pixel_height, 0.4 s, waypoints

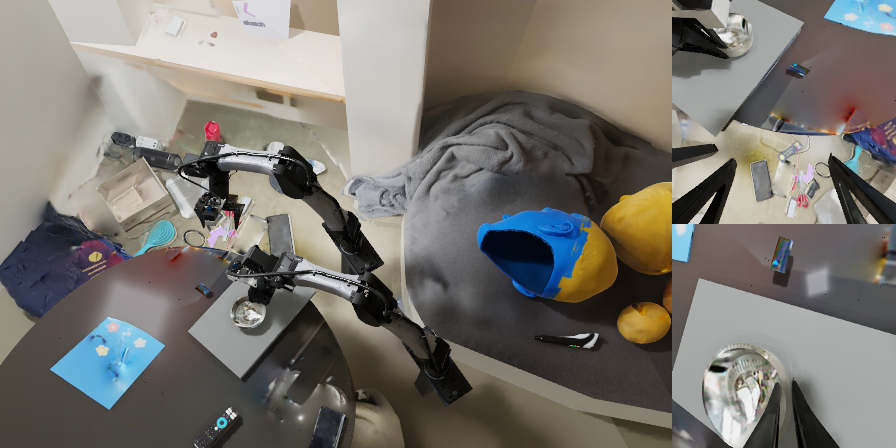R -242 1774 642, -49 87 -8, 28 25 93, 11. L -345 1717 851, -6 77 -64, -99 1 10, 92. Camera 1821, 0 90 44, 100 0 0

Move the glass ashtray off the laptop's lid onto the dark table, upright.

R260352076503500503489 L220225104
